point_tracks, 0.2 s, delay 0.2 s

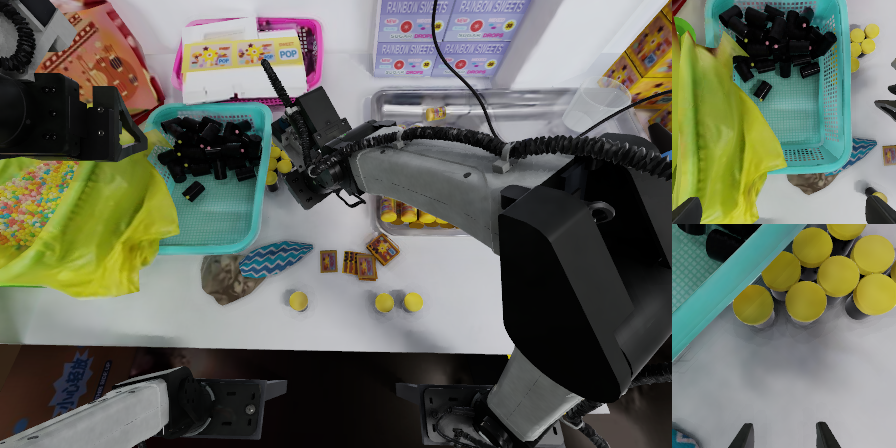R -61 -73 574, -38 5 92, 73 -60 34, 37. L -269 -93 330, 3 -3 100, 100 1 -3, 94. Camera 554, -2 -44 -90
0: (326.5, 173.4, 0.464)
1: (293.3, 194.6, 0.565)
2: (315.7, 178.4, 0.584)
10: (-47.2, 97.4, 0.210)
11: (145.2, 140.8, 0.329)
12: (45.3, 140.4, 0.332)

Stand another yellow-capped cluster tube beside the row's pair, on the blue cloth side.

0: (305.9, 156.4, 0.499)
1: (280.1, 175.3, 0.604)
2: (302.6, 161.1, 0.620)
10: (-47.5, 97.3, 0.210)
11: (145.1, 140.7, 0.328)
12: (45.2, 140.3, 0.331)
